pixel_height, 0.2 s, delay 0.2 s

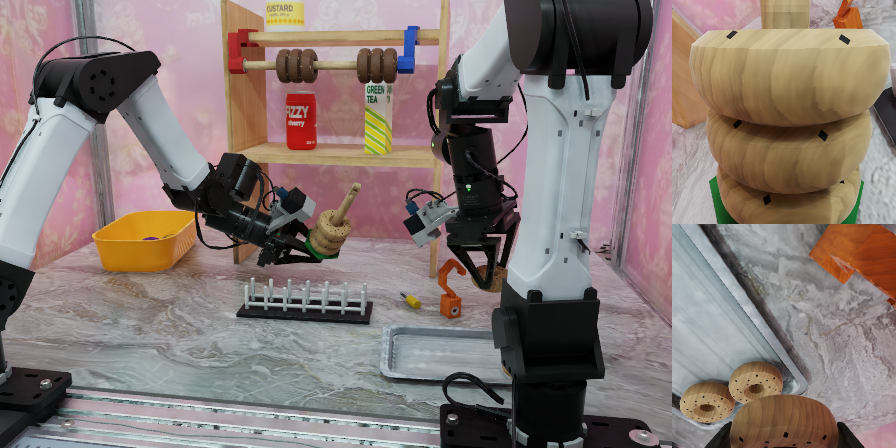R 212 258 739, 22 98 0, 55 -13 83, 55. L -33 293 937, 92 40 3, -19 52 -83, 20. Camera 358, 0 25 97, 100 0 0

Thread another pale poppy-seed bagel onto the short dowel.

R423203182536486517488 L317252065500500500488
